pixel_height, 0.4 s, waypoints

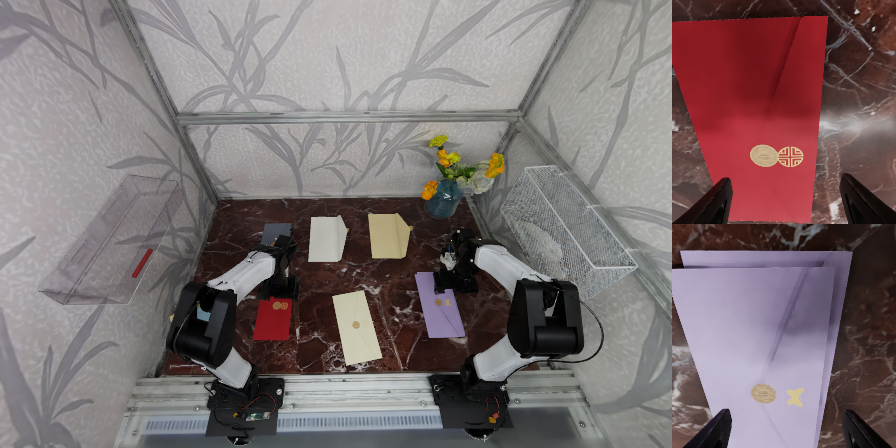R 362 832 395, -3 100 1, 100 3 2, 77. L -177 835 376, -4 100 1, 100 4 0, 76. Camera 886, 0 78 63, 100 0 0

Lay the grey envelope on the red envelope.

R417301063497492499503 L280268061498500499503
